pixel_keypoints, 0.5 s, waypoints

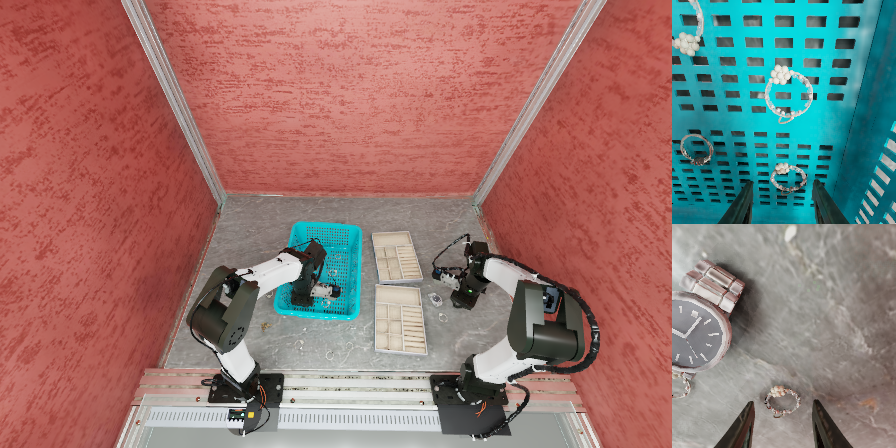R 409 254 903, 0 61 79, 59 -64 49, 43. L -99 248 899, 1 61 79, -7 79 -61, 43. Camera 880, 0 -63 -77

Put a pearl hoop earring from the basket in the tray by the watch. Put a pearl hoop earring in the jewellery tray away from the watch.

R635592515618627511623609507 L468592519469629514471607510
